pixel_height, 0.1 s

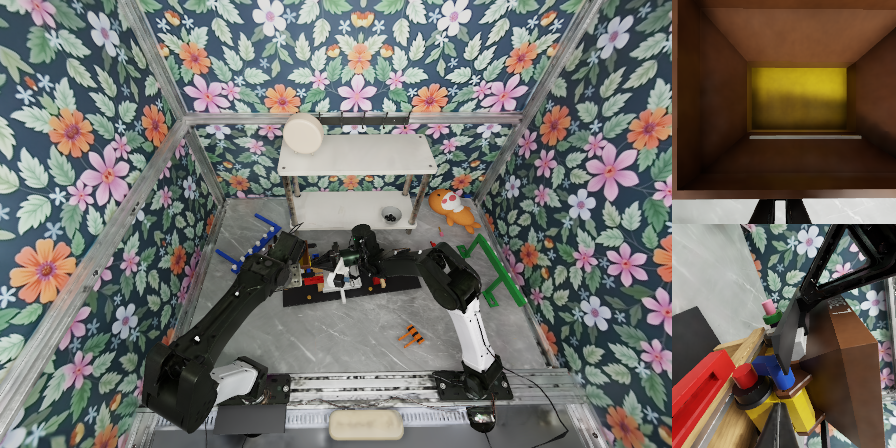R -66 780 459, -97 18 -14, -22 -92 31, 0. L -150 742 391, -7 90 43, 99 1 14, 9. Camera 908, 0 78 63, 100 0 0

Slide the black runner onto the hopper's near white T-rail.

R315265128500500500500 L292276170502505492491
